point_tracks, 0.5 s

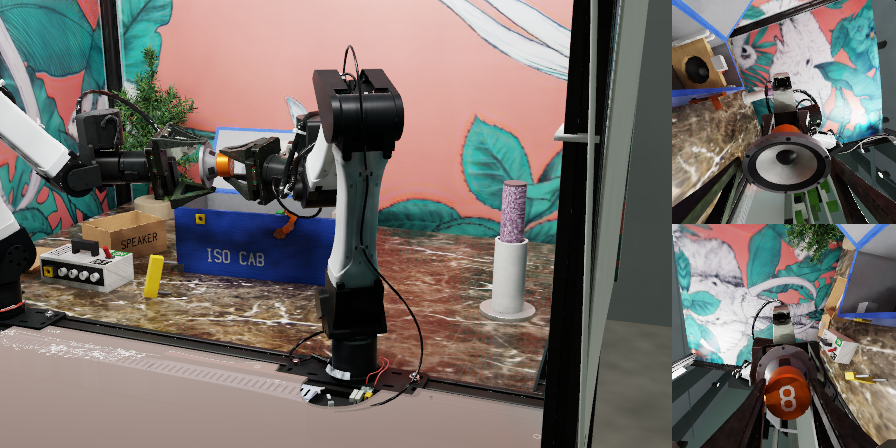R -182 -102 1380, -86 -16 48, 7 90 43, 42. L -223 -99 1384, 99 -1 -13, -7 -85 -52, 91. Camera 518, 0 -96 -27
0: (287.7, 173.2, 1.323)
1: (226.4, 147.0, 1.367)
2: (231.0, 181.1, 1.393)
10: (137.1, 167.0, 1.399)
11: (199.5, 136.1, 1.355)
12: (209.9, 194.0, 1.413)

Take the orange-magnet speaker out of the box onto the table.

0: (293.6, 173.4, 1.320)
1: (233.5, 158.7, 1.373)
2: (234.9, 169.7, 1.382)
10: (118.1, 164.5, 1.404)
11: (182.6, 137.6, 1.369)
12: (189.9, 191.0, 1.421)
